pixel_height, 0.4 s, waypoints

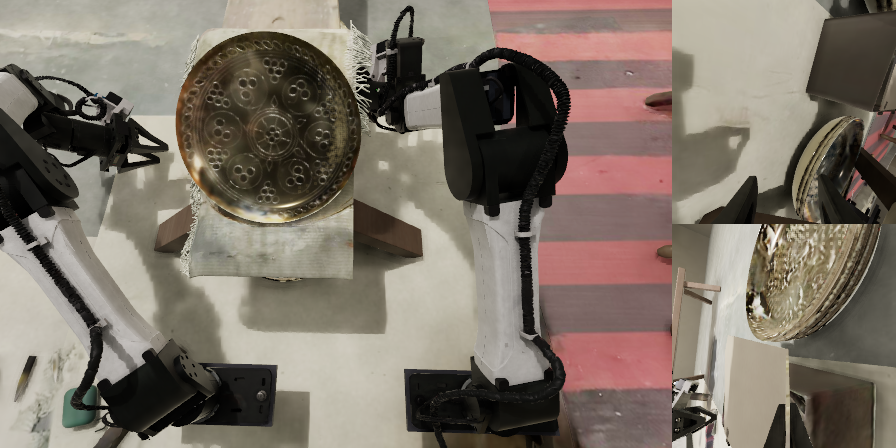R -2 577 518, -70 47 54, 57 82 3, 3. L -367 590 380, 66 72 21, 69 -70 21, 42. Camera 699, -1 93 36, 100 1 0

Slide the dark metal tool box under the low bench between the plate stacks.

R331083141506493504497 L157153110500500500501
